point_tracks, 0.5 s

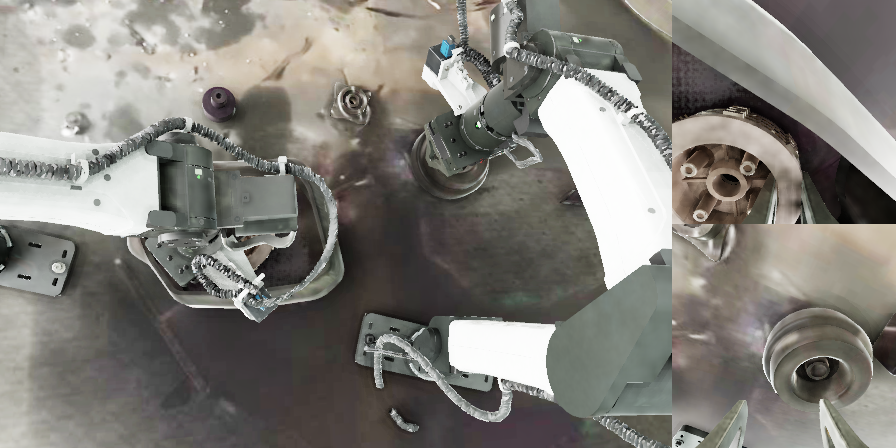R 150 -96 686, -22 16 96, 89 -38 26, 52. L -160 38 651, -13 31 94, -72 62 -30, 17. Camera 703, 21 -15 -97
0: (496.6, 118.7, 0.571)
1: (426.9, 160.6, 0.677)
2: (472.4, 141.9, 0.696)
10: (196.7, 225.3, 0.538)
11: (196.7, 263.8, 0.646)
12: (220.0, 245.0, 0.657)

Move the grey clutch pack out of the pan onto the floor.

0: (496.6, 118.8, 0.571)
1: (427.0, 160.5, 0.677)
2: (472.1, 142.0, 0.696)
10: (195.4, 258.8, 0.429)
11: (207.3, 293.0, 0.540)
12: (222.5, 280.3, 0.545)
